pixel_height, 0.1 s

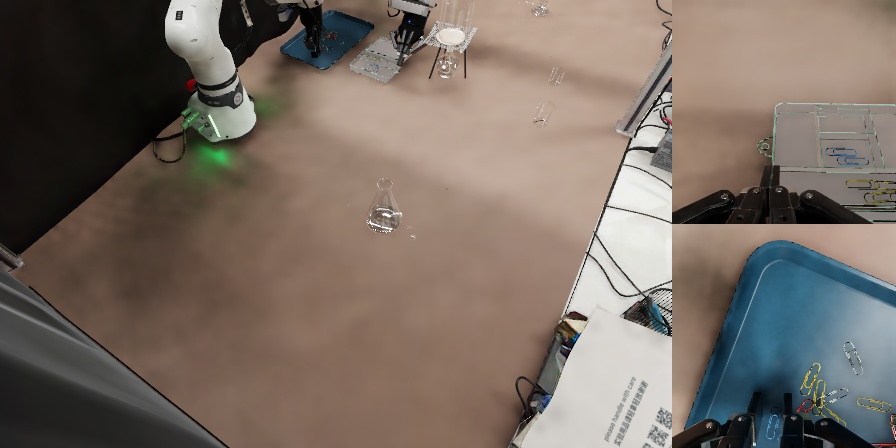R -132 883 1322, 1 100 0, 26 0 97, 21. L 148 872 1221, -35 77 -53, -83 0 55, 2. Camera 900, -6 82 56, 100 7 0

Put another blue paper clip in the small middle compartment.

R316052014500501500487 L400062028500500500498
